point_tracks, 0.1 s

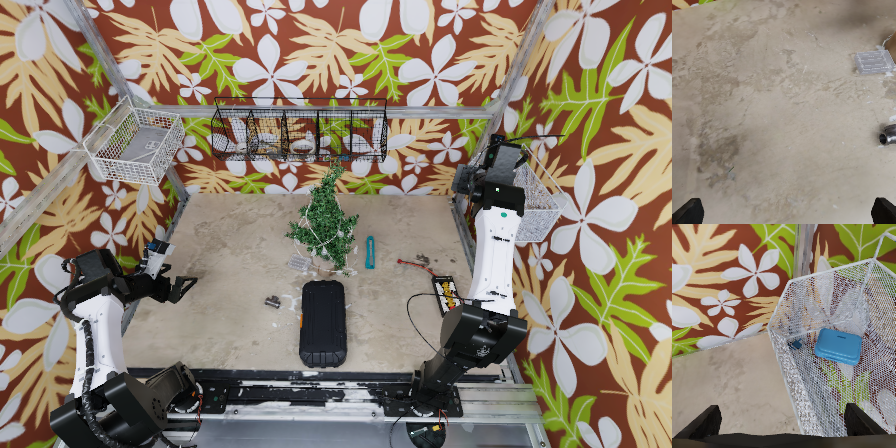R 368 -117 766, 29 -29 91, 94 25 -23, 77. L -421 136 792, 35 -11 93, 90 33 -30, 89. Camera 890, 0 -64 -77
0: (485.0, 186.9, 0.656)
1: (457.9, 175.1, 0.776)
2: (497.1, 183.2, 0.755)
10: (136.0, 288.1, 0.680)
11: (195.1, 282.1, 0.776)
12: (165.0, 266.8, 0.808)

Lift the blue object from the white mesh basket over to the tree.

0: (503.5, 181.0, 0.686)
1: (479.5, 167.5, 0.805)
2: (520.3, 179.3, 0.775)
10: (136.0, 288.0, 0.680)
11: (195.1, 282.1, 0.776)
12: (164.9, 266.7, 0.808)
